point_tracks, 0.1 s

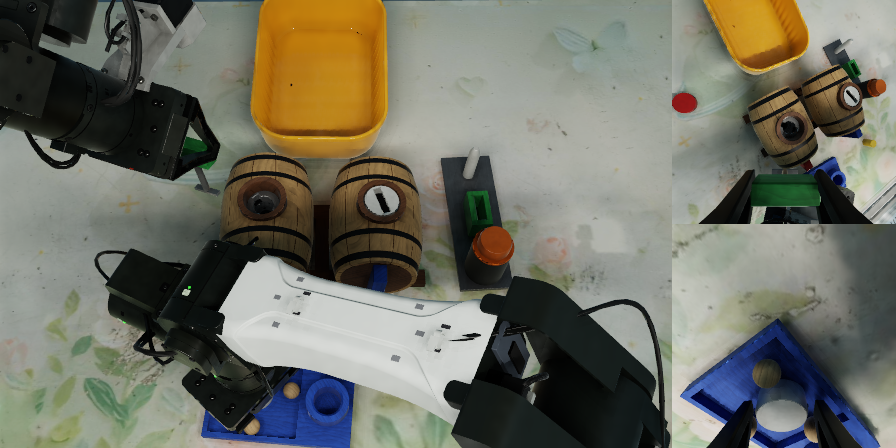R -82 167 710, 1 47 89, 66 -67 34, 45. L -129 -70 607, 44 11 89, 85 26 -46, 44. Camera 730, 0 -46 -89
0: (240.1, 352.9, 0.604)
1: (233.2, 412.6, 0.699)
2: (277.9, 365.2, 0.721)
10: (82.4, 107.2, 0.501)
11: (216.1, 151.1, 0.593)
12: (161.0, 135.6, 0.622)

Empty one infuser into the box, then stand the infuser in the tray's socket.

0: (226.4, 333.1, 0.573)
1: (209.6, 393.7, 0.668)
2: (256.2, 345.7, 0.692)
10: (82.3, 107.3, 0.501)
11: (196.5, 145.7, 0.603)
12: (179.2, 140.9, 0.612)
